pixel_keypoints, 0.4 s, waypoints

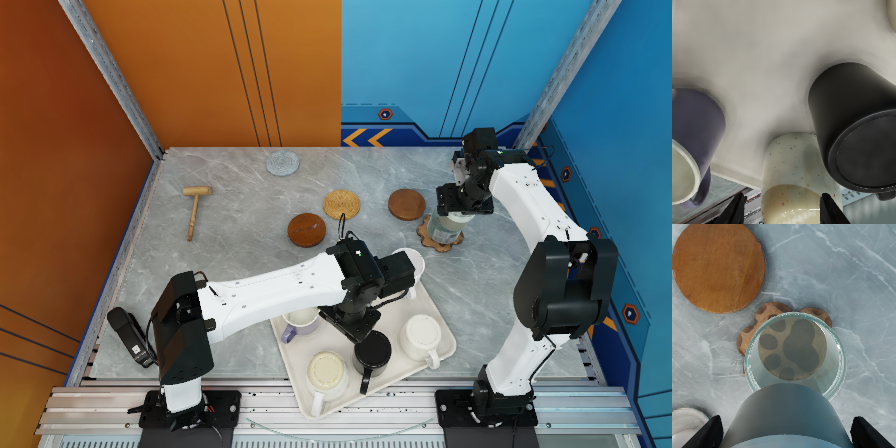R 287 -36 865, -1 27 96, 100 -4 2, 72. L 19 204 718, -5 57 82, 77 54 -33, 42. Camera 847, 0 -55 -84

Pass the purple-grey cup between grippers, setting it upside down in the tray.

R608407552581438545600432549 L486594503499644504478617503
